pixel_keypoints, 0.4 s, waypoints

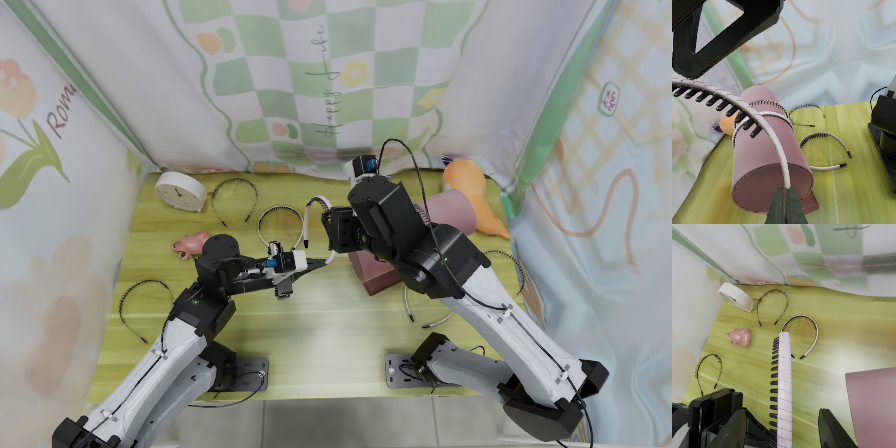R 4 -11 694, -49 -23 84, 87 -9 48, 47. L -29 74 750, 96 -15 22, 20 96 -22, 3. Camera 954, -2 -45 -89

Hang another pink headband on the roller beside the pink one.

R534511526479487523515483524 L420576500486566501483552499
